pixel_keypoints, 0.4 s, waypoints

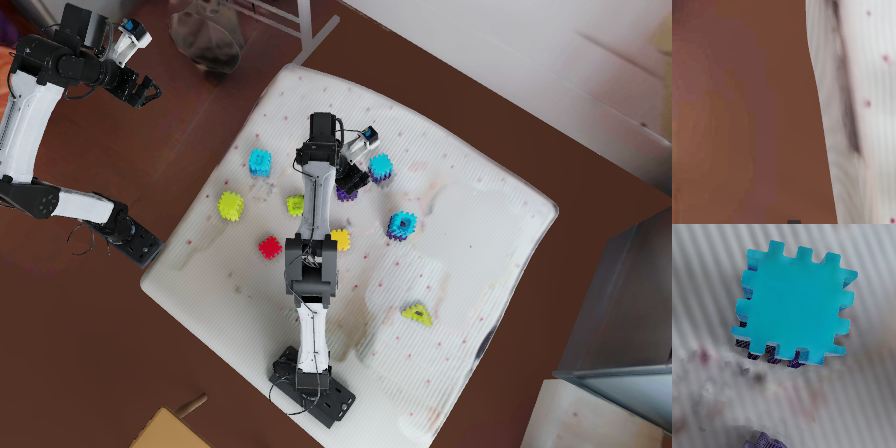R 48 -133 1221, 47 1 88, 58 75 -32, 81. L -419 -305 1064, 29 -10 95, 80 57 -19, 94. Camera 1234, 0 -31 -95

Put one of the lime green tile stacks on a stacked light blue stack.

R468409485474388486507428493 L264272500326310499286267500
